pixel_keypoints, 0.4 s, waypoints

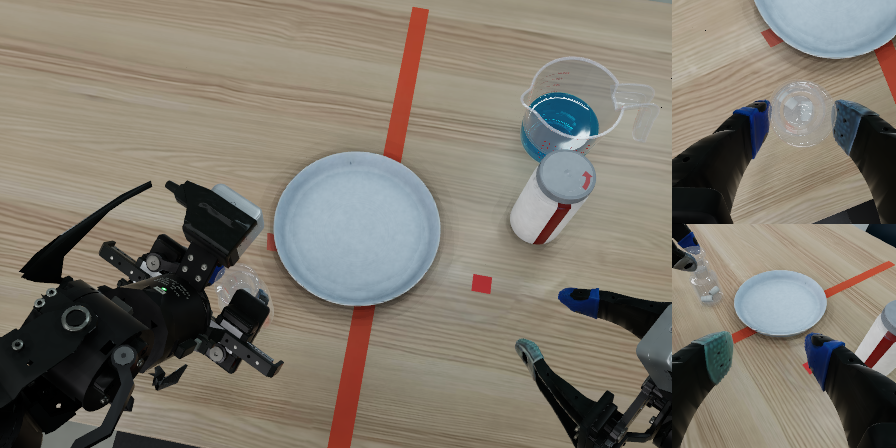R 159 76 505, -68 -49 54, 69 -66 28, 45. L -86 55 587, 32 -9 94, 82 53 -22, 37. Camera 656, 0 -39 -92

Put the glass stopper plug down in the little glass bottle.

R865810500685702499742604501 L328648526425621523385579518
